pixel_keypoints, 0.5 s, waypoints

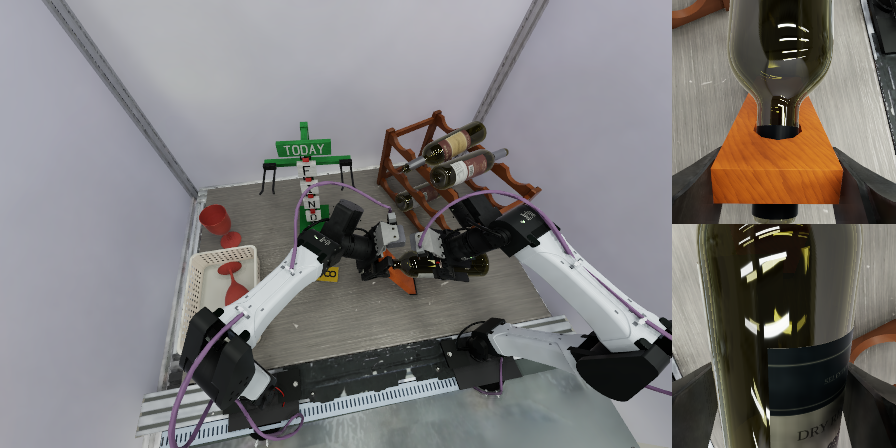R 275 104 678, -40 41 82, 0 -89 45, 74. L 131 98 669, 88 24 41, 3 84 -54, 62. Camera 824, -1 -54 -84

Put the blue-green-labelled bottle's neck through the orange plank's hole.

R638544525603586524598545514 L510548523551576528548545508
